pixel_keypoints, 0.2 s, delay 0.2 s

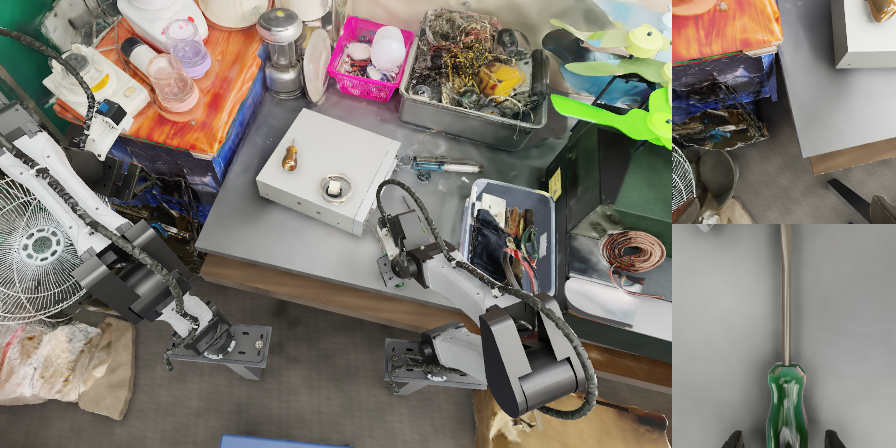R 132 102 926, -13 16 98, 93 -31 18, 43. L -380 -95 726, 24 -6 97, 91 37 -20, 92. Camera 884, 2 -47 -88

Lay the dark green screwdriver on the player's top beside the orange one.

R572564505548574506565565503 L237414500320440499270406501
